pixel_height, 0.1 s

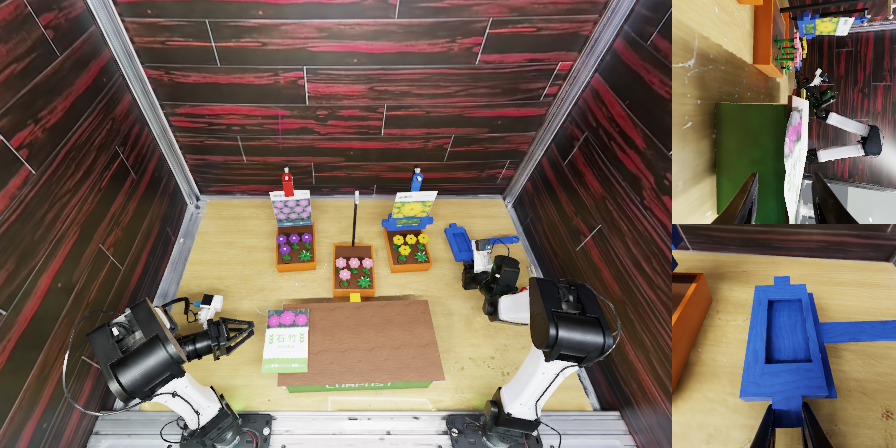R 399 867 546, -6 50 86, 100 -4 9, 19. L -213 789 313, 89 22 40, 23 -97 2, 41. Camera 914, 0 78 63, 100 0 0

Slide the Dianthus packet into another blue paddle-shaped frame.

R469264048500500500488 L250325129504497499499
